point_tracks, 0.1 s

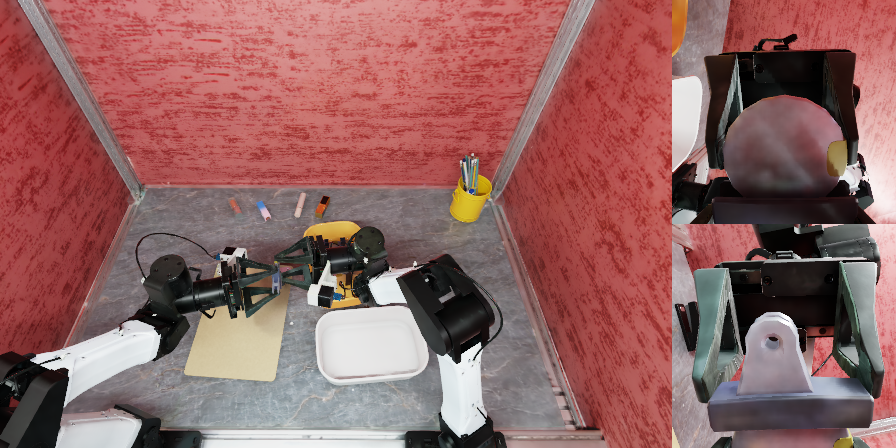R -111 90 788, -98 11 -17, 2 -80 -60, 50. L -129 115 756, 96 -16 21, 1 -79 -62, 58. Camera 888, 0 -63 -77
0: (339.3, 260.5, 0.808)
1: (283.7, 279.7, 0.809)
2: (281.5, 254.9, 0.767)
10: (208.9, 293.9, 0.731)
11: (269.3, 267.7, 0.732)
12: (273.2, 295.0, 0.780)

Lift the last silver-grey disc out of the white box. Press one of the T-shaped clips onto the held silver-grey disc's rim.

0: (337.8, 260.6, 0.805)
1: (282.5, 281.4, 0.799)
2: (280.0, 259.1, 0.761)
10: (210.5, 292.9, 0.735)
11: (271.0, 272.3, 0.751)
12: (273.2, 285.3, 0.774)
